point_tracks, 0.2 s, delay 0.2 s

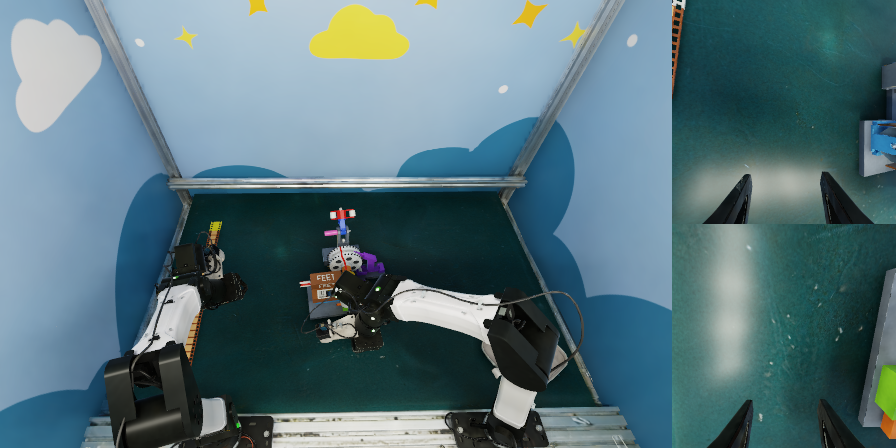R 51 289 846, -20 64 74, -16 -77 62, 50. L -266 175 887, 21 18 96, 94 -32 -15, 52. Camera 906, 2 -63 -78
0: (369.6, 319.4, 0.757)
1: (359.1, 354.0, 0.825)
2: (353.7, 326.4, 0.868)
10: (207.9, 291.4, 0.772)
11: (246.6, 286.9, 0.882)
12: (222.2, 294.7, 0.893)

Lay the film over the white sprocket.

0: (369.5, 319.3, 0.757)
1: (359.0, 354.0, 0.825)
2: (353.5, 326.3, 0.868)
10: (189.6, 281.8, 0.788)
11: (225.9, 286.3, 0.899)
12: (200.5, 290.9, 0.904)
